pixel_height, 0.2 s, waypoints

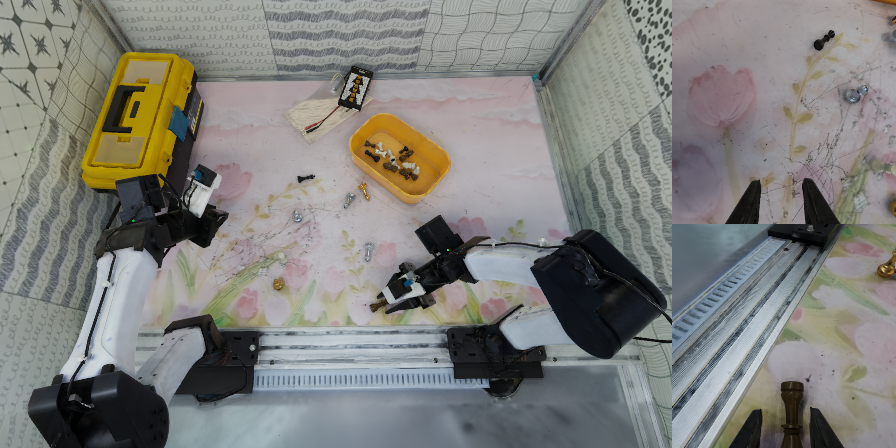R 100 808 126, -76 52 -39, -45 2 89, 30. L -265 707 299, 32 77 55, 87 -1 -49, 27. Camera 838, -1 93 36, 100 2 0

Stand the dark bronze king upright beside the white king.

R385302022500501500499 L217213130500500500501
